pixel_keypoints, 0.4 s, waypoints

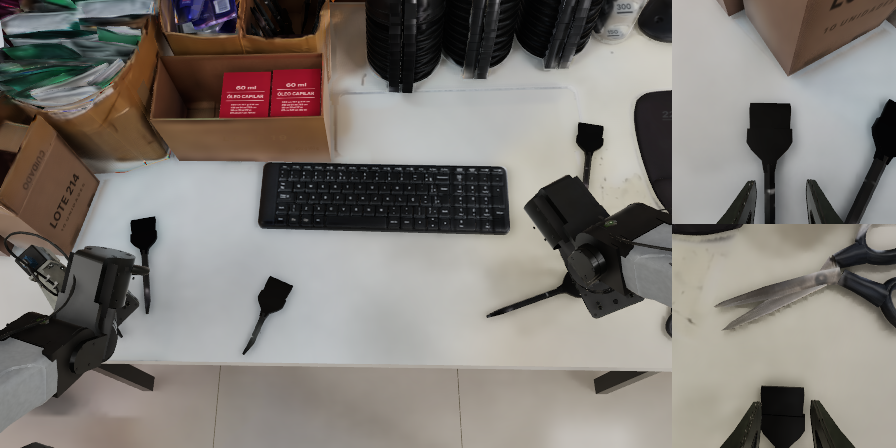R 359 70 843, 42 14 90, 34 89 -30, 36. L -339 106 877, -34 -13 93, 70 -70 16, 36. Camera 864, -6 -39 -92

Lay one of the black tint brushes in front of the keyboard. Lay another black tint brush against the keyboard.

R714569494714555495731609496 L258648500274594500246632500
